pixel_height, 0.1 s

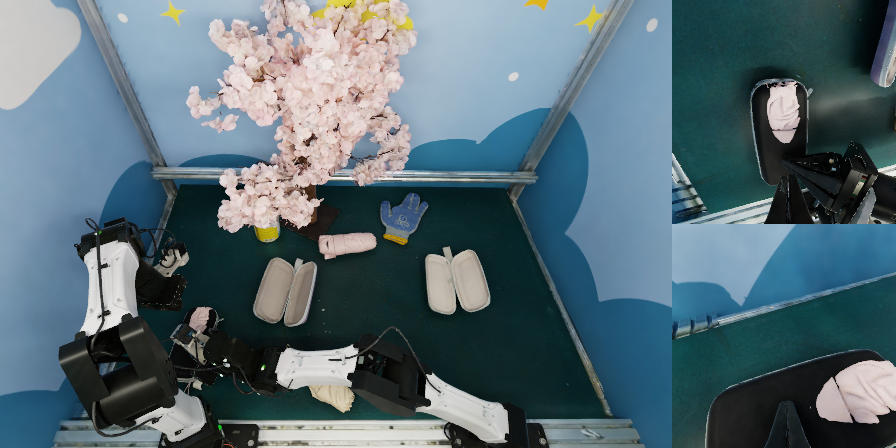R -312 838 300, -85 39 34, 37 0 93, 0. L -329 744 363, 18 98 5, 98 -18 -13, 0. Camera 891, 2 78 63, 100 -3 0

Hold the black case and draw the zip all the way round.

R193354038498499493500 L182304146499498496500
